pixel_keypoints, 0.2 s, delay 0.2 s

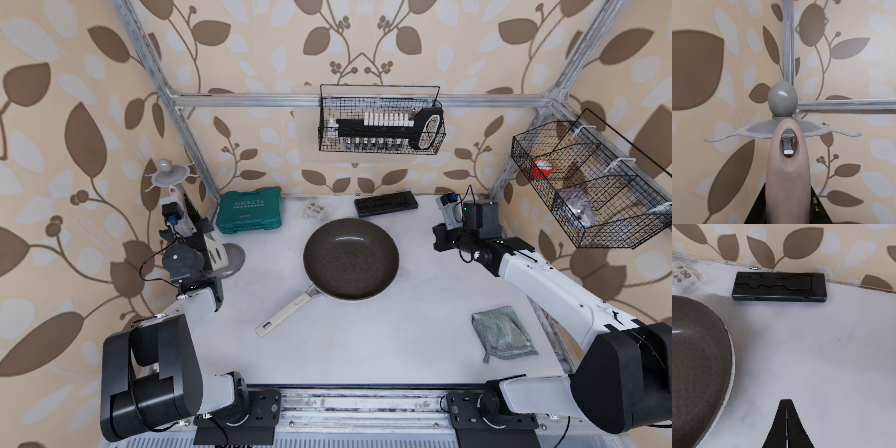R 291 18 759, -19 -16 97, 97 -21 16, 0. L -375 -58 630, -37 -90 24, 91 -29 29, 24. Camera 800, -1 -63 -77

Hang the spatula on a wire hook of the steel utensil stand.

R626523500 L358534507352466506343469517
